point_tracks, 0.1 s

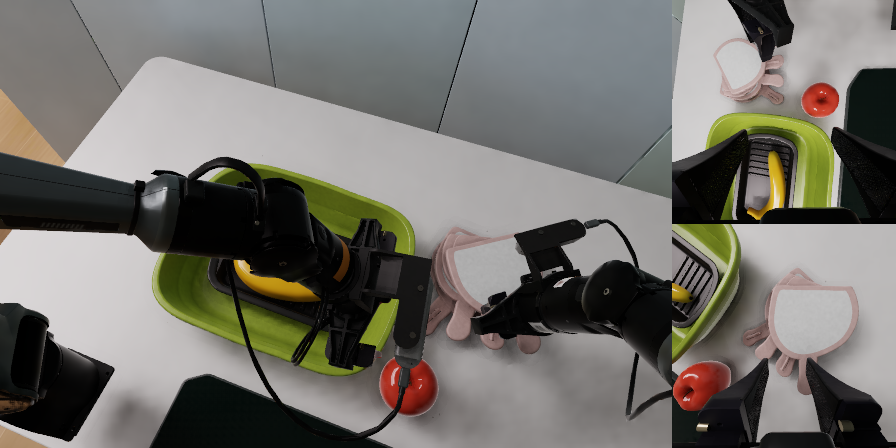R 231 114 625, -16 19 97, 95 -23 20, 47. L 53 101 555, 41 41 81, -23 91 -35, 99. Camera 700, 0 -47 -88
0: (562.3, 306.1, 0.509)
1: (483.9, 314.4, 0.618)
2: (527.4, 301.4, 0.632)
10: (339.4, 275.9, 0.458)
11: (369.9, 357.9, 0.535)
12: (388.9, 261.6, 0.576)

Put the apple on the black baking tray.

0: (580.7, 317.4, 0.504)
1: (501.1, 321.0, 0.617)
2: (546.7, 308.7, 0.627)
10: (356.7, 302.4, 0.469)
11: (375.8, 385.2, 0.542)
12: (398.4, 290.3, 0.590)
